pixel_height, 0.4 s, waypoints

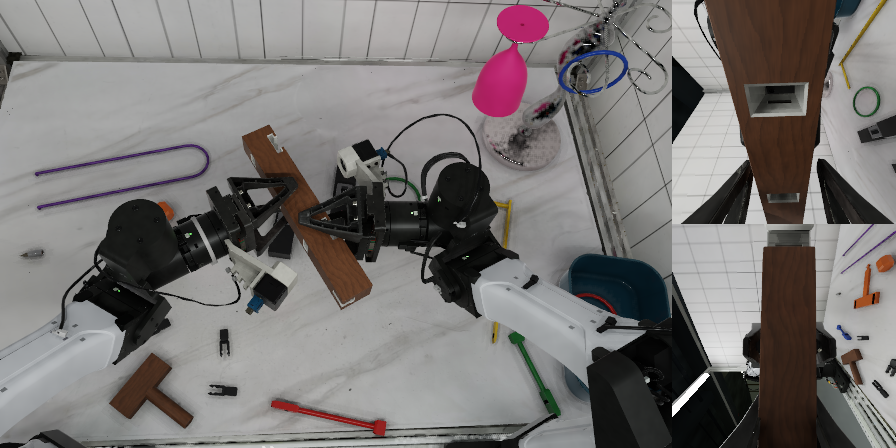R 3 593 278, -100 1 -2, 1 100 -2, 32. L -22 594 311, 86 1 51, -1 100 -1, 59. Camera 849, 6 90 42, 100 -6 0

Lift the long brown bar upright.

R307224256500500500488 L287199256500500500461
